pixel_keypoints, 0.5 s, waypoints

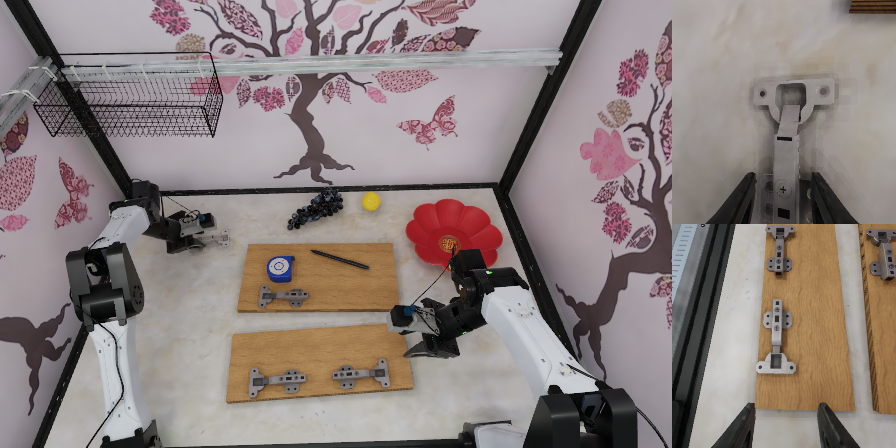R 141 234 771, -64 53 57, -8 -77 63, 44. L -378 41 1090, 45 24 86, 21 91 -36, 38. Camera 891, -1 -63 -77

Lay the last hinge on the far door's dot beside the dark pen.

R620641500574699502568656498 L333508504367528510366519498
